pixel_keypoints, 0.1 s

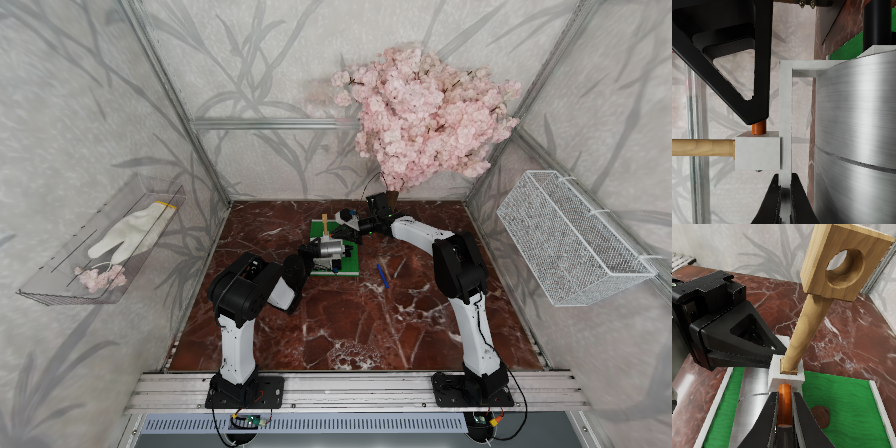R -4 38 827, -93 25 26, -8 -84 54, 9. L -64 62 838, 34 -67 65, 2 70 71, 8. Camera 797, 0 -64 -77

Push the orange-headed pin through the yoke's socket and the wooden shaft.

R532502502500523497500508506 L468565500483528495482523505
